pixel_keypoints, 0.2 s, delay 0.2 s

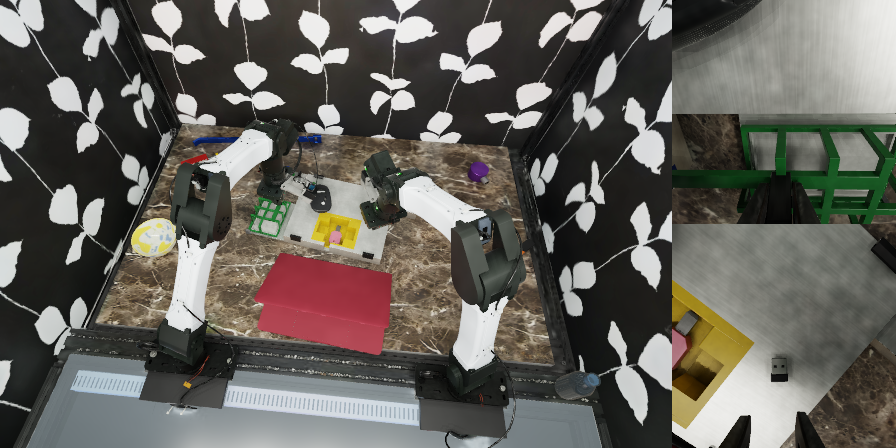R 104 -9 984, -13 28 95, 93 -30 21, 28. L -161 -69 1046, -2 53 85, -26 81 -52, 13. Camera 909, 2 -54 -84

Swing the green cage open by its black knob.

R551472500532498501547492499 L433416492437464494440454490
